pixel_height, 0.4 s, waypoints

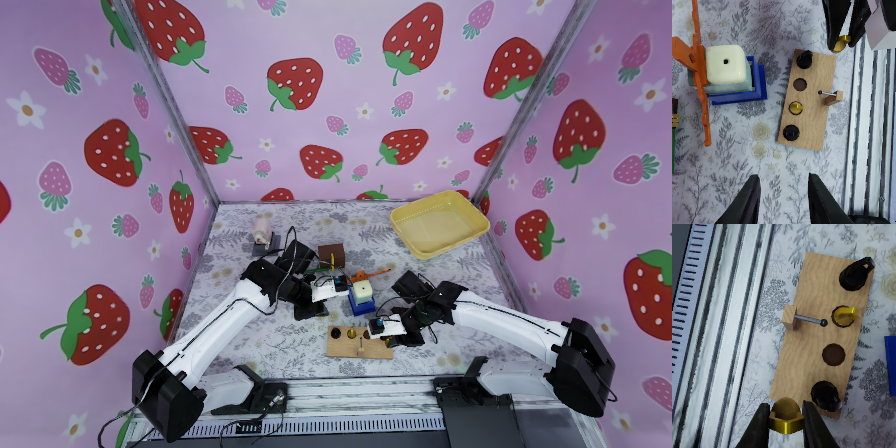R 150 806 250, -47 86 -18, -21 9 97, 22. L -33 715 308, 51 86 6, 14 -1 -99, 33. Camera 911, 0 77 64, 100 0 0

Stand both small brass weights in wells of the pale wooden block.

R370331058510520502490 L323306201501502500499
